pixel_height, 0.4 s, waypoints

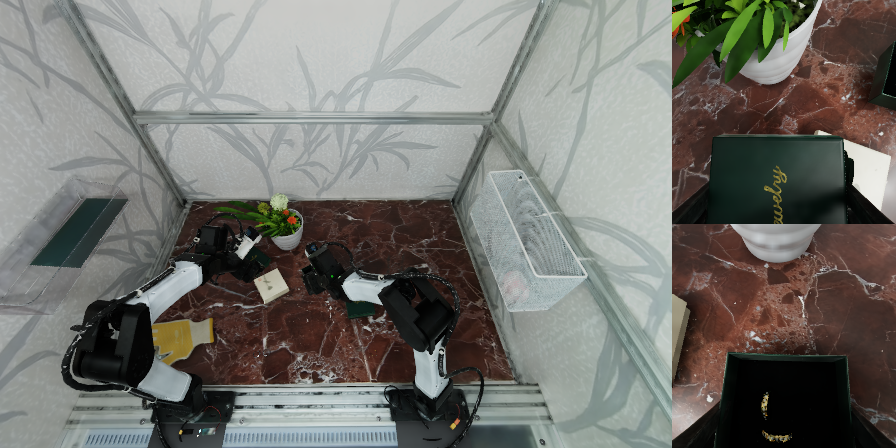R -58 864 487, -34 75 56, 85 0 52, 79. L -266 795 497, 35 77 53, 80 5 -60, 85. Camera 905, 0 77 63, 100 0 0

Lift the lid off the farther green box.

R318275036502500502498 L252261110500500500497
